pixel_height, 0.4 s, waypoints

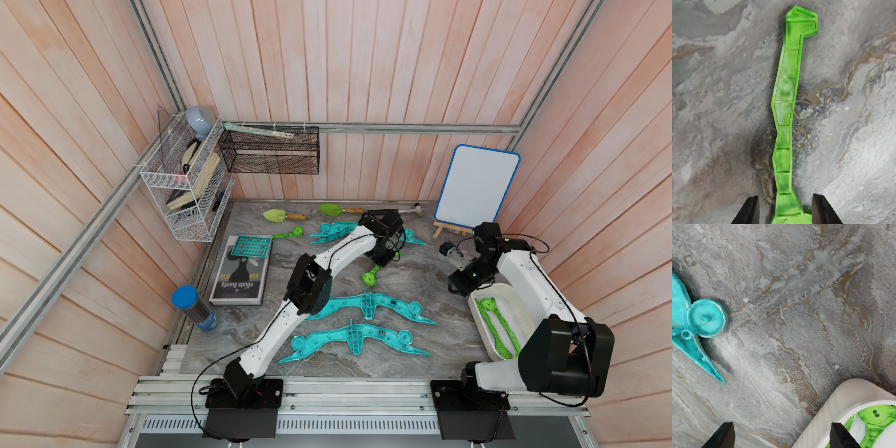R 376 742 394, -11 98 16, 82 0 57, 50. L 166 824 535, 22 95 21, 68 1 -73, 29. Camera 886, 1 76 65, 100 -1 0

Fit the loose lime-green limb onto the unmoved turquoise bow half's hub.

R457285143 L379264028501502499501
